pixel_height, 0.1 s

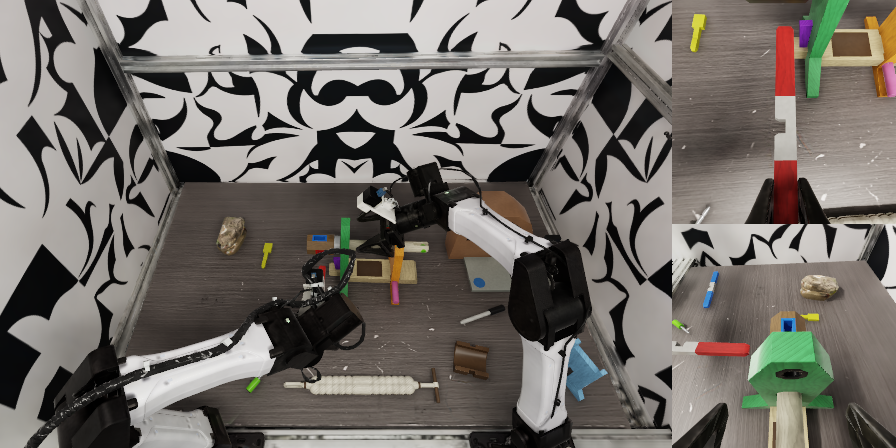R 58 694 537, -86 51 3, 4 1 100, 84. L -42 745 346, 4 79 61, 100 -1 -6, 15. Camera 882, 0 78 63, 100 0 0

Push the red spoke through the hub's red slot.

R362233187500500500501 L318314142503500500485
